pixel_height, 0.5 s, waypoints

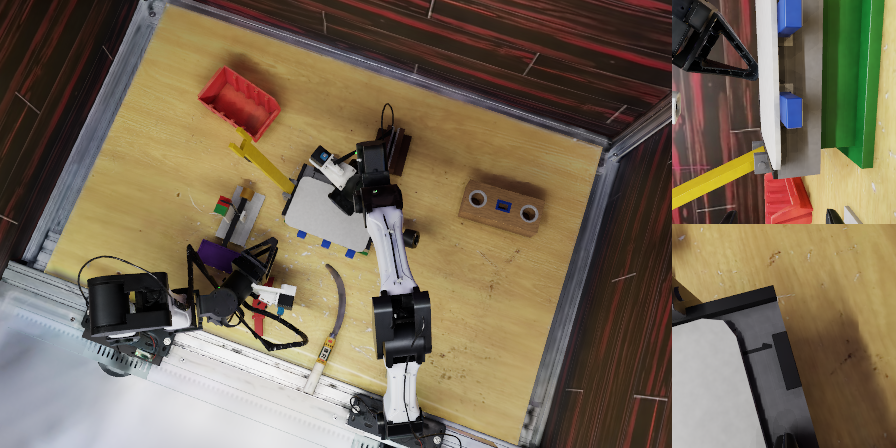R 0 1373 386, -45 82 36, 62 -1 79, 0. L -136 1375 246, 59 18 78, -8 98 -17, 40. Camera 1469, 0 98 21, 100 0 0

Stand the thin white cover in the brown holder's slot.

R331192097498499500500 L271247094500500500501
